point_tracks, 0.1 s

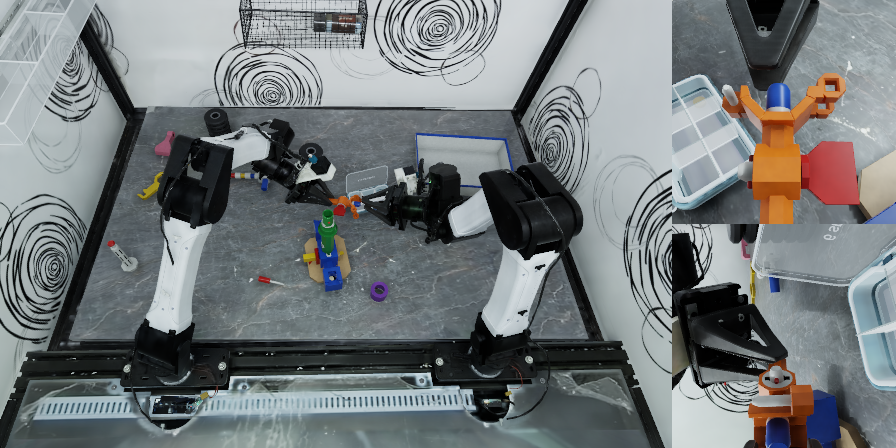R 76 -49 949, -91 -13 39, 24 59 77, 24. L -20 -59 976, 82 49 29, -31 81 -50, 13. Camera 860, 3 -53 -85
0: (419.7, 208.9, 0.903)
1: (366.8, 196.9, 0.932)
2: (370.3, 208.9, 0.966)
10: (284.9, 173.0, 0.942)
11: (325.6, 204.7, 0.968)
12: (330.0, 194.0, 0.985)

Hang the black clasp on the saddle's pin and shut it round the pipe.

0: (425.1, 211.0, 0.895)
1: (371.4, 199.5, 0.924)
2: (374.8, 211.5, 0.958)
10: (284.9, 173.0, 0.942)
11: (326.5, 202.6, 0.971)
12: (329.2, 196.1, 0.981)
